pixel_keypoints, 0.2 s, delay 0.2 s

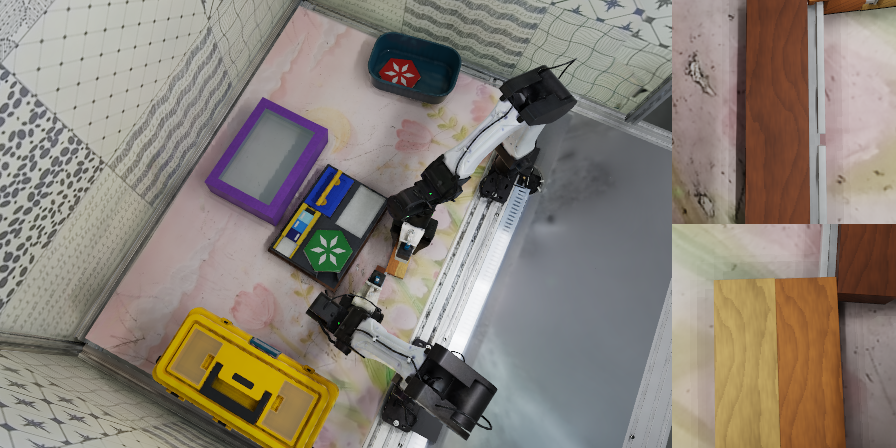R 173 54 1214, -20 70 69, -92 -37 11, 47. L 66 196 1167, 21 -15 97, 88 46 -12, 30. Camera 1189, 0 -31 -95

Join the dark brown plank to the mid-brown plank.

R584481500573535502564530498 L527641507538616508529611504
